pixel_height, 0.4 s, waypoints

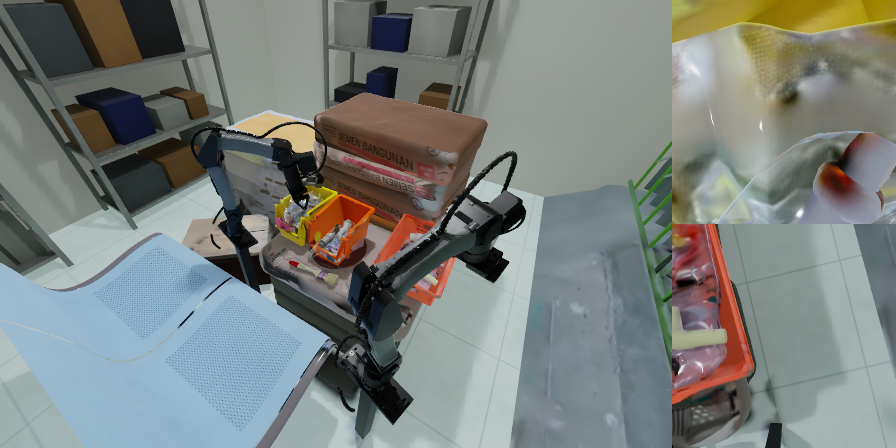R 340 546 474, 34 88 33, 69 1 -73, 92. L -142 707 950, 18 98 9, 39 1 -92, 74. Camera 841, 0 66 75, 100 0 0

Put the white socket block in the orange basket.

R472264295500500500501 L295198184496495484480
